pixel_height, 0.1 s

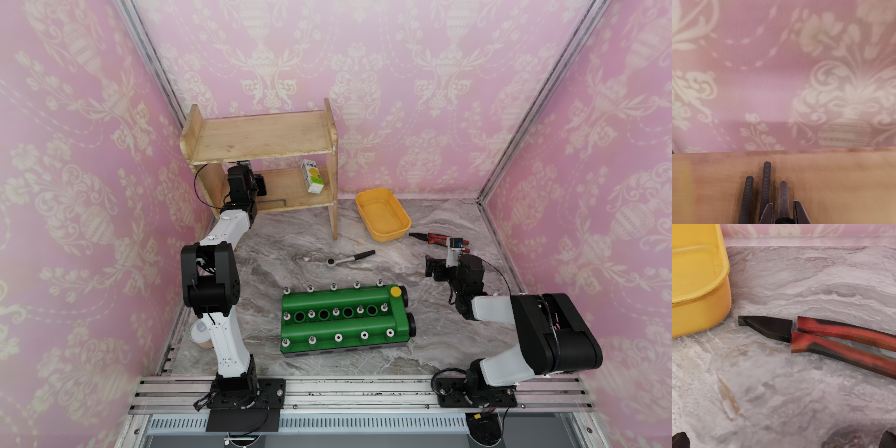R 353 797 503, -3 44 90, 100 2 3, 95. L -290 634 727, -14 29 95, 99 0 15, 10. Camera 885, 0 77 63, 100 0 0

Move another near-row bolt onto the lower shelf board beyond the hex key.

R442258089 L252176255502501500490
